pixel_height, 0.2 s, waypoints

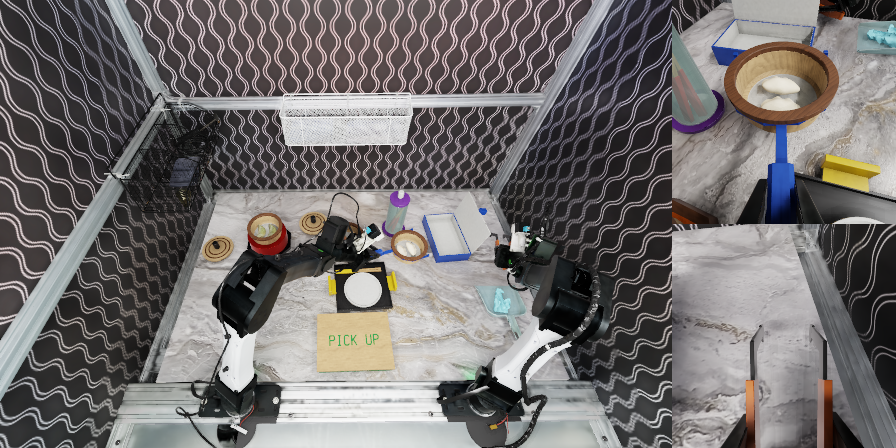R 547 833 549, 13 60 79, 99 1 -17, 44. L 111 779 505, 83 49 28, 32 0 -95, 16. Camera 879, -1 78 62, 100 1 0

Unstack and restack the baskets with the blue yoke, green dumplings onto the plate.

R503251039504502499499 L375253100500500500484
